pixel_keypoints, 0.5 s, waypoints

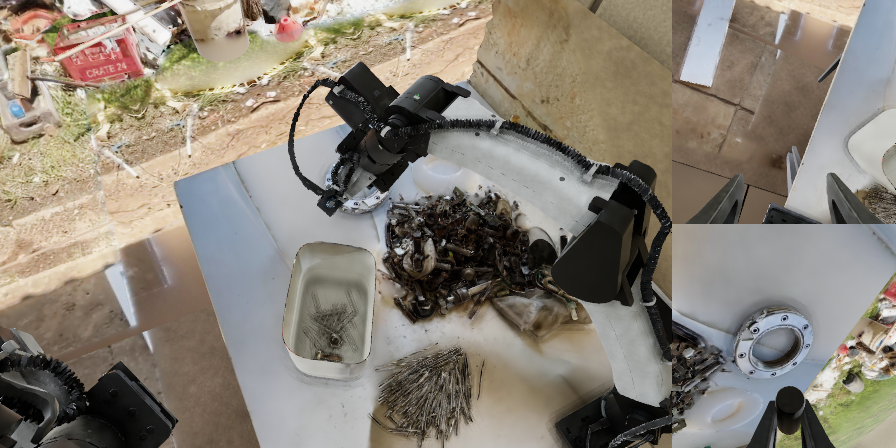R 40 -92 713, -20 13 97, -74 -67 -6, 17. L -205 178 365, -34 18 92, 68 -63 37, 60. Camera 713, 0 -51 -86

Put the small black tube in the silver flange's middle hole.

R540382661523416634518403637 L235868500310743502227855497
